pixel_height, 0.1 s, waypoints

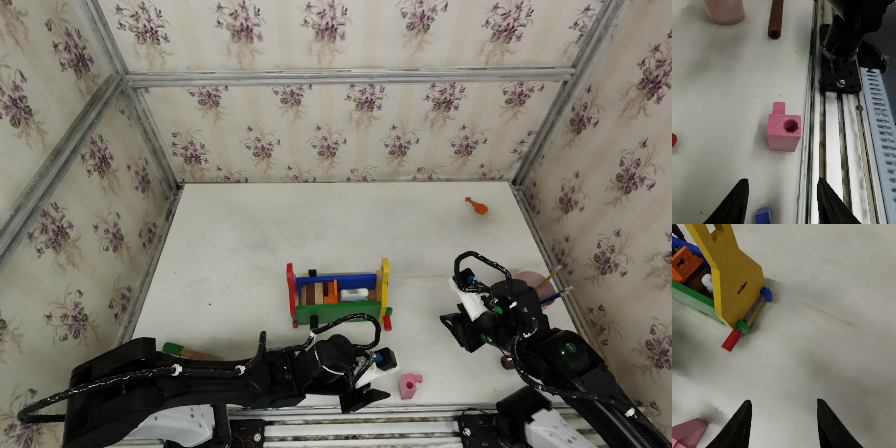R 252 723 354, -38 69 61, 85 1 52, 46. L 92 781 232, 80 58 12, 17 -3 -98, 49. Camera 875, 0 77 64, 100 0 0

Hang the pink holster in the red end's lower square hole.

R454314152500500500501 L389379104505503490501
